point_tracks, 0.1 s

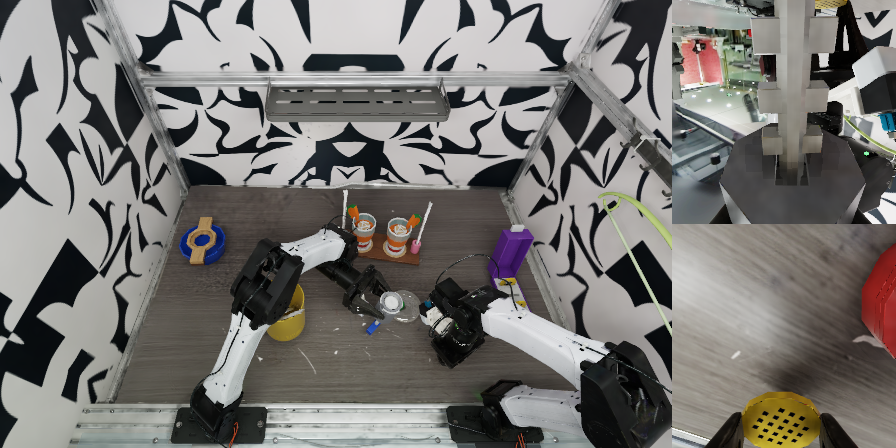R 273 317 837, 1 67 74, 85 -39 35, 43. L 116 187 792, 78 53 -34, 63 -60 50, 48. Camera 883, 1 -64 -77
0: (462.6, 334.1, 0.748)
1: (439.8, 362.9, 0.826)
2: (459.0, 349.4, 0.847)
10: (345.5, 275.7, 0.833)
11: (395.1, 295.9, 0.809)
12: (378.5, 317.3, 0.775)

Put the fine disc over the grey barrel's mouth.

0: (466.5, 325.4, 0.694)
1: (443.3, 357.7, 0.771)
2: (460.1, 342.1, 0.795)
10: (345.6, 275.7, 0.833)
11: (390.0, 302.5, 0.798)
12: (383.8, 310.4, 0.785)
